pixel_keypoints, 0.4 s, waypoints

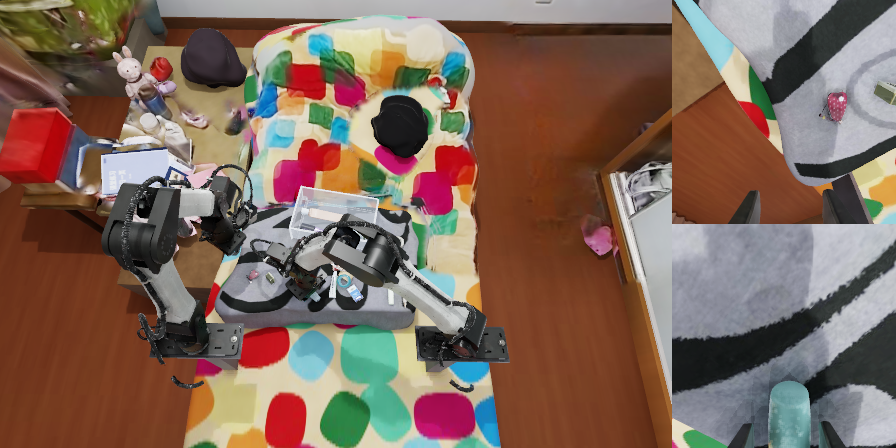R -80 193 1154, 1 47 88, 72 -62 32, 35. L -290 67 1095, 0 48 88, 81 51 -28, 34. Camera 1132, -1 -47 -88

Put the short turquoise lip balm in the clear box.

R471577500471602505476595495 L385506500402543501390529499
